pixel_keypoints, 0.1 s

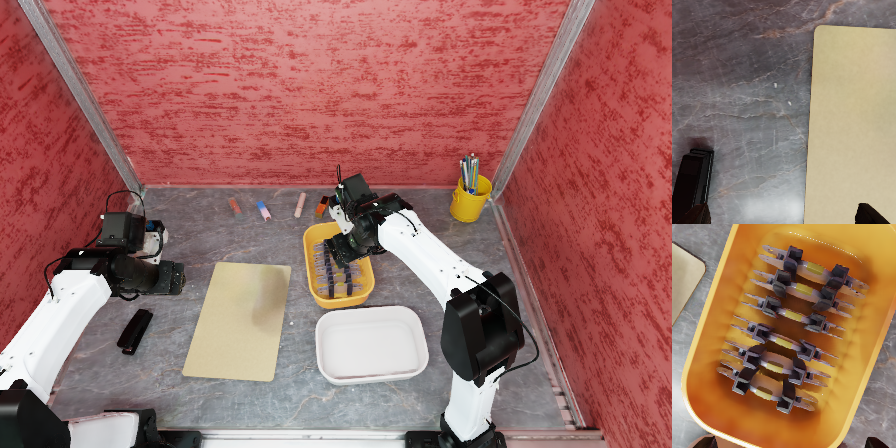R 32 64 872, -19 33 92, 87 -37 32, 65. L -371 124 824, 0 25 97, 100 1 0, 70. Camera 888, 0 -63 -77

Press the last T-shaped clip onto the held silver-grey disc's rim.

R528513489496546491530522493 L302576500351585500308585500
